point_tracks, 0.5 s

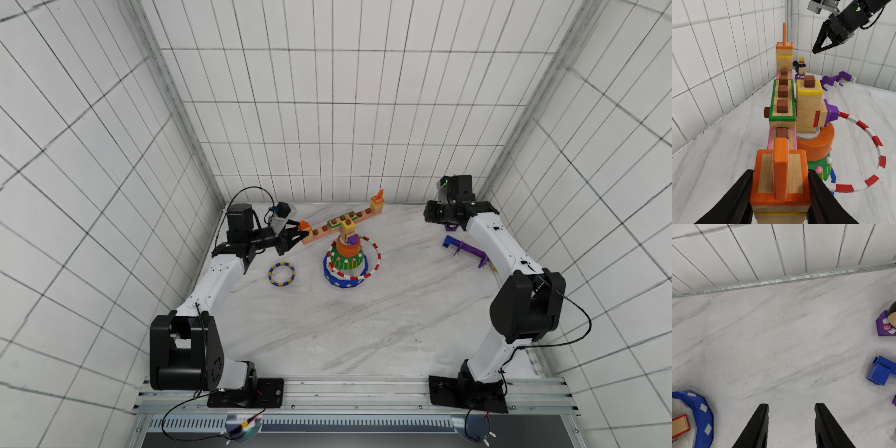R 317 -36 909, -10 -3 99, 98 15 10, 30. L -98 17 795, 85 -19 50, 48 69 -55, 31. Camera 893, 0 -65 -76
0: (449.0, 213.0, 0.789)
1: (423.5, 212.2, 0.906)
2: (437.7, 214.4, 0.911)
10: (262.5, 238.5, 0.735)
11: (306.3, 235.9, 0.781)
12: (299.2, 223.9, 0.809)

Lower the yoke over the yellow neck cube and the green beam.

0: (460.8, 218.3, 0.832)
1: (439.1, 227.4, 0.949)
2: (453.2, 231.6, 0.944)
10: (262.5, 238.5, 0.735)
11: (304.1, 232.2, 0.790)
12: (301.3, 227.4, 0.801)
